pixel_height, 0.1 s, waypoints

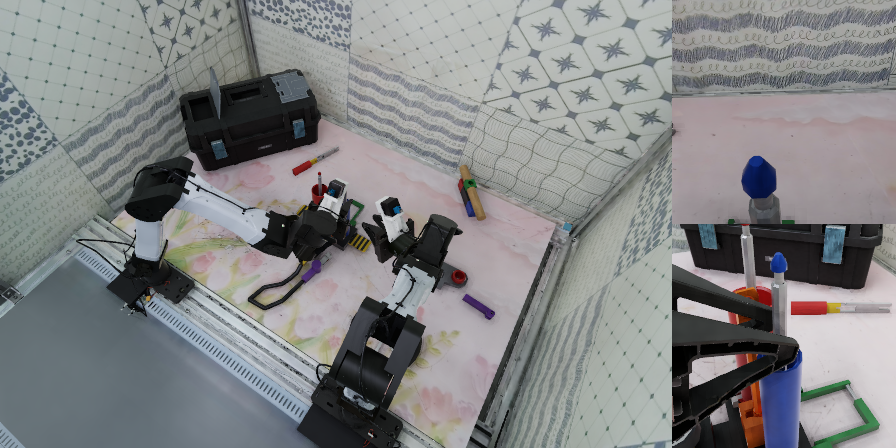R 82 773 505, -60 27 75, 78 3 62, 26. L 18 781 576, 48 20 85, 86 7 -51, 25. Camera 964, 0 84 55, 100 0 0

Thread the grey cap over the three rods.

R379227184495505500529 L338204201499500495504
